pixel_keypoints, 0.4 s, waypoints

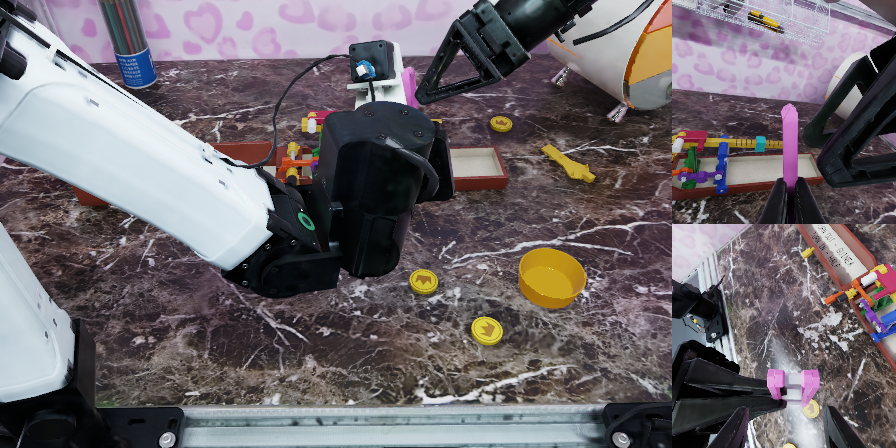R 97 -134 553, -73 53 44, 32 -30 90, 47. L 73 -100 559, 27 -62 73, 93 -2 -36, 7. Camera 540, -2 -70 -72

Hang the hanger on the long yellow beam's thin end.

R686183513573309514587297518 L547456500582350502562353498
